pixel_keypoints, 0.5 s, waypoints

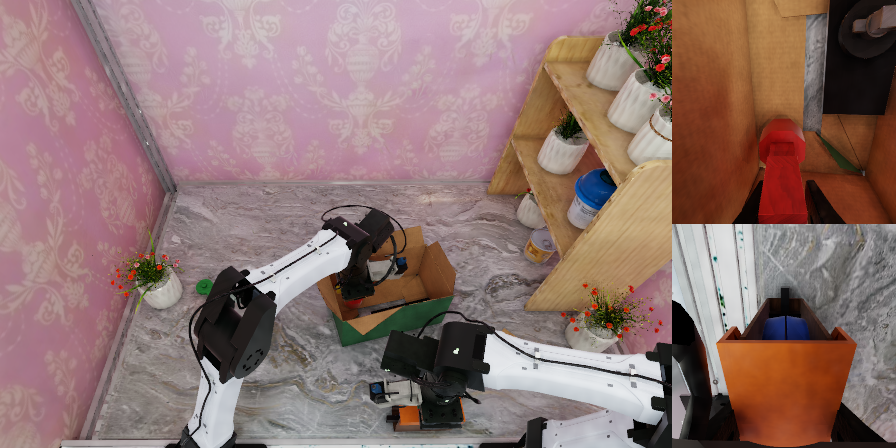R 172 330 731, 1 63 78, -2 -78 63, 62. L 44 146 904, 9 48 87, 23 85 -48, 28. Camera 891, 0 -62 -78

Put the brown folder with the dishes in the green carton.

R605737500597801503589737497 L517565501524614497517577504
